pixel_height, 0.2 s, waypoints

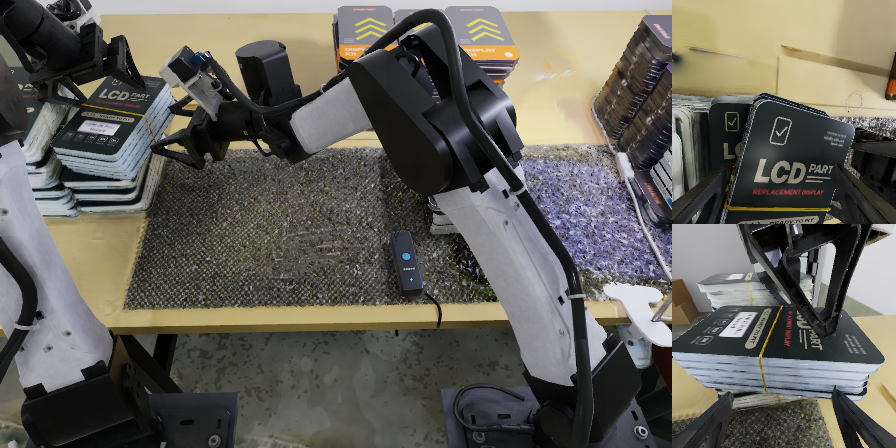R -248 443 516, -98 20 10, 10 1 99, 84. L -329 403 548, 26 91 31, 95 -30 8, 88. Camera 547, 0 80 60, 100 0 0

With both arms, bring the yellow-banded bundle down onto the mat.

R170127105500500500501 L112098139501502495500
